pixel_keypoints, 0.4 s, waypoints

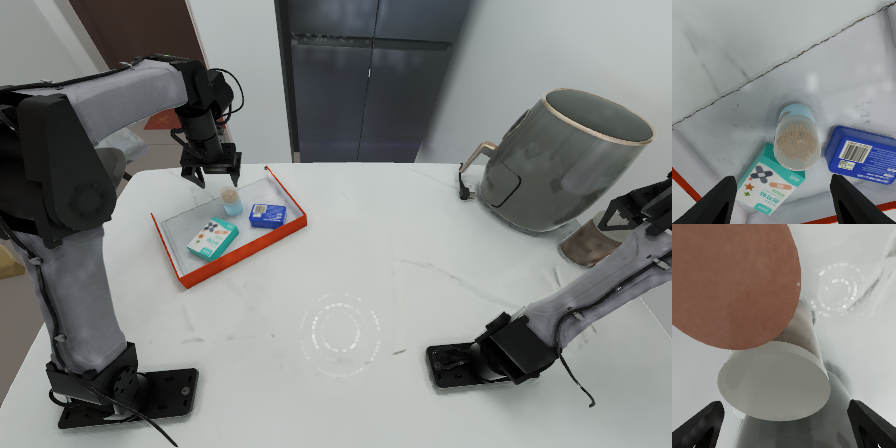R 616 -8 574, -4 49 87, -95 26 -19, 92. L -274 -99 626, -12 54 83, 98 -5 18, 70. Camera 568, 4 -60 -80

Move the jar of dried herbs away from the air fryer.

R844454526801488521762511528 L377392576409454544377448573
